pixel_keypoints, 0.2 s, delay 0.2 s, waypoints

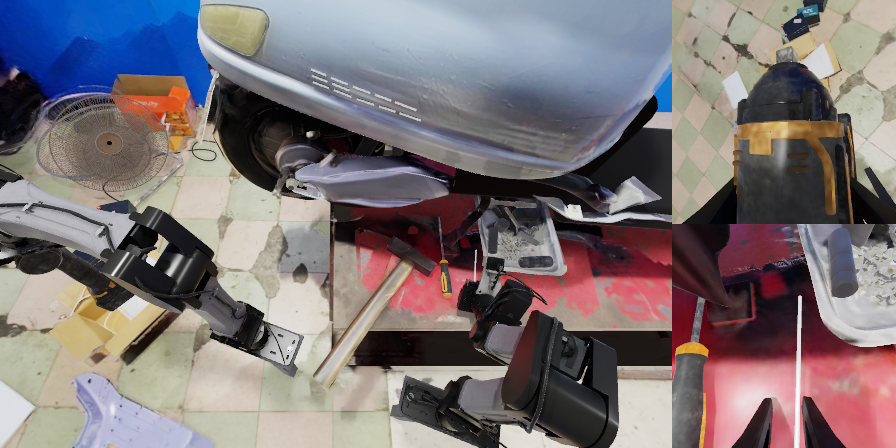R 356 156 835, 13 -33 93, 98 19 -7, 24. L -573 42 614, -51 29 81, 75 -32 58, 65. Camera 812, 0 -51 -86

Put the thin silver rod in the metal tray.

R651629497629587499650593495 L180506497213524478182536515
